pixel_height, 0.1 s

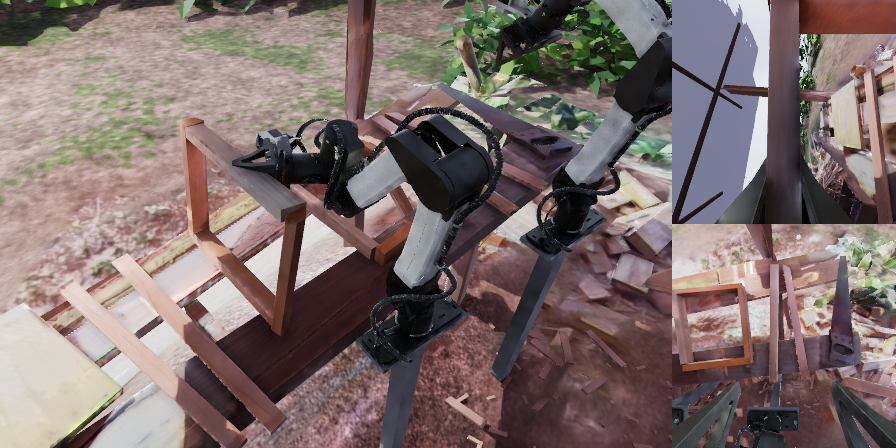R 397 502 1064, -27 89 37, 80 0 60, 94. L -171 544 702, -97 -13 -20, -13 99 -3, 23. Camera 814, 0 69 72, 100 0 0

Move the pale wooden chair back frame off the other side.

R515054312 L241180249493498495477
